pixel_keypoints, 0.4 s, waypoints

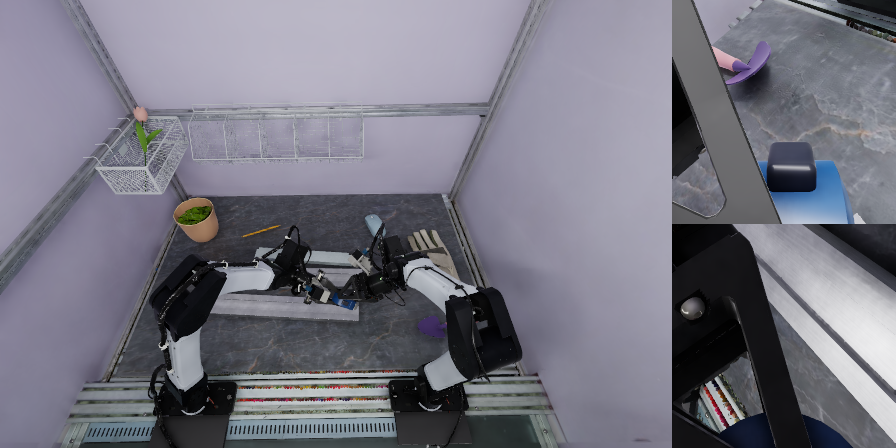R 30 208 811, -82 44 36, 52 32 79, 58. L 10 216 820, 90 44 2, -44 89 -11, 28. Camera 877, 0 -63 -77

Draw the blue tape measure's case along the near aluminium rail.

R547586499501606487518611508 L466584500502617503505607499
